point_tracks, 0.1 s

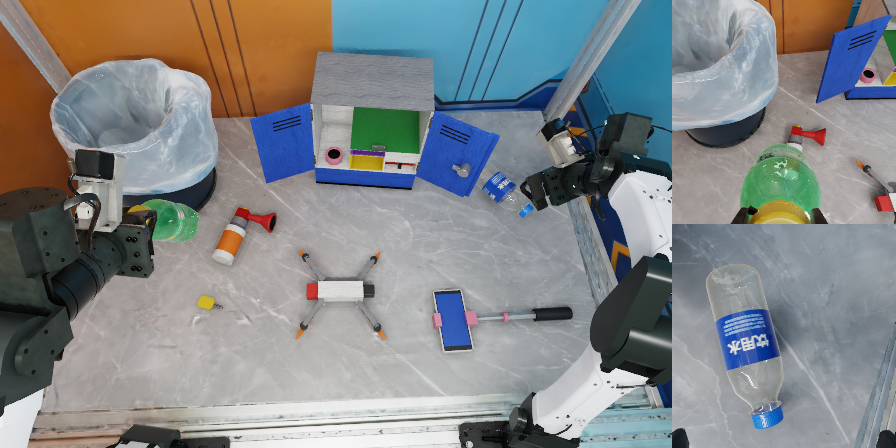R 421 -88 863, -12 -9 99, 91 -40 7, 93. L -257 -10 561, 7 -45 89, 99 10 -3, 30. Camera 860, 0 -47 -88
0: (587.6, 179.3, 0.744)
1: (521.1, 191.1, 0.858)
2: (570.5, 169.1, 0.867)
10: (85.0, 266.0, 0.454)
11: (157.8, 218.3, 0.560)
12: (120.4, 214.6, 0.562)

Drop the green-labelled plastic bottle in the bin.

0: (578.8, 170.9, 0.766)
1: (515.3, 194.7, 0.874)
2: (558.2, 169.6, 0.894)
10: (64.9, 235.6, 0.443)
11: (128.2, 175.1, 0.537)
12: (112.6, 173.7, 0.538)
